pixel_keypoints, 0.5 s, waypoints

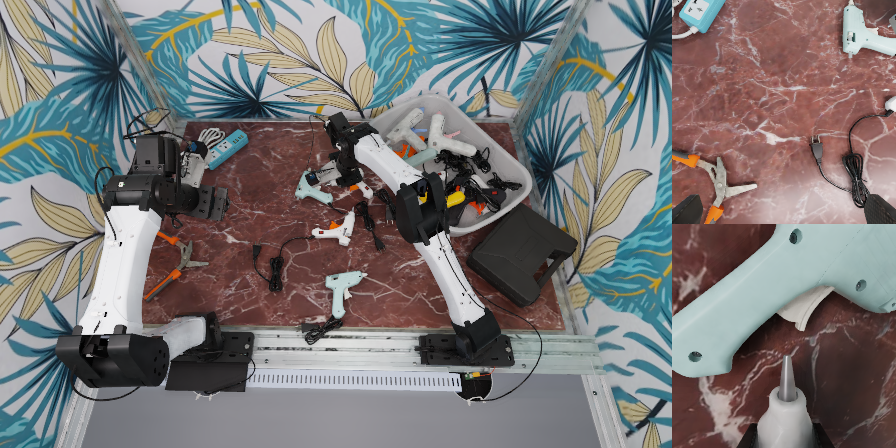R 12 -131 1095, -17 29 94, -38 -90 21, 29. L -284 -53 811, 13 -2 99, 98 18 -12, 91. Camera 928, -2 -49 -87

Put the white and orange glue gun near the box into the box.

R546337304527363334526351323 L342460500396471500348458500
